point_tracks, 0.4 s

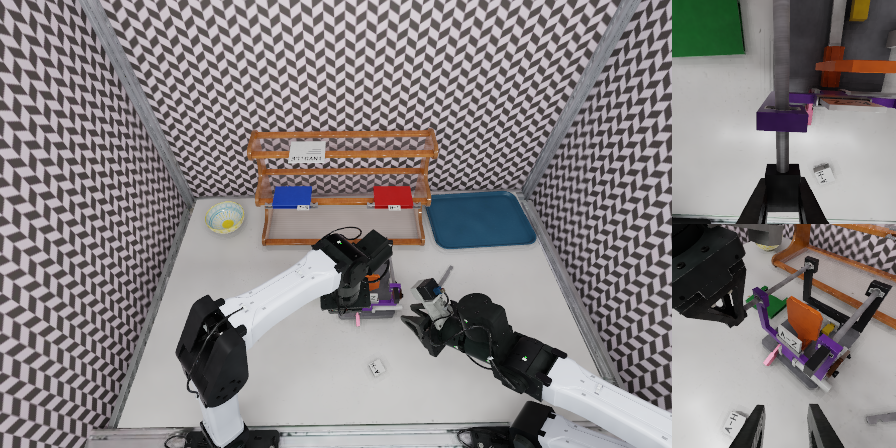R 162 196 755, -62 -12 78, 70 -52 48, 32. L 19 186 797, 1 50 86, 100 -5 2, 21. Camera 875, -2 -63 -77
0: (460.7, 334.9, 0.662)
1: (403.5, 322.5, 0.743)
2: (418.0, 306.9, 0.768)
10: (345.2, 287.5, 0.693)
11: (353.4, 305.4, 0.797)
12: (335.3, 306.3, 0.797)

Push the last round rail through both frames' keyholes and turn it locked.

0: (460.7, 335.0, 0.662)
1: (403.5, 322.6, 0.743)
2: (418.0, 306.9, 0.768)
10: (344.4, 285.7, 0.698)
11: (348.0, 303.6, 0.802)
12: (339.3, 304.0, 0.801)
